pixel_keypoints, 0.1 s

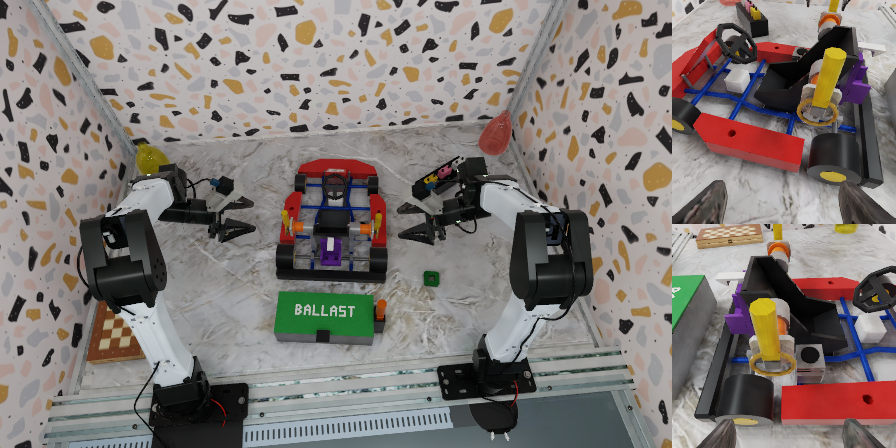R 155 -3 931, -89 22 40, 5 -83 55, 65. L -203 -18 941, 91 8 41, 18 81 -56, 68. Camera 910, -2 -54 -84

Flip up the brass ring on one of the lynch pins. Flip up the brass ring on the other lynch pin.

R618480500567519502565478498 L366476506417512500419471497
